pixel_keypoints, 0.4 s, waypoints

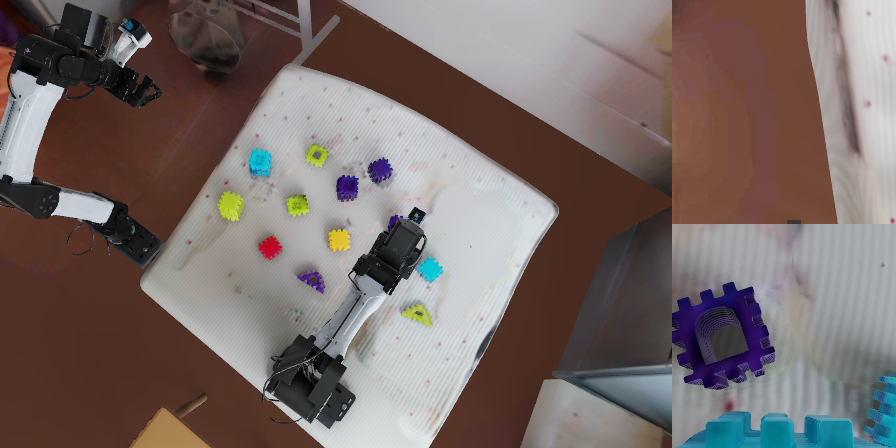R 152 53 1154, 30 -19 94, 84 51 -17, 49. L -419 -305 1064, 29 -10 95, 80 57 -19, 95. Camera 1234, 0 -31 -95

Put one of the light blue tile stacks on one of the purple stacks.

R560537510552510508574519514 L264272500
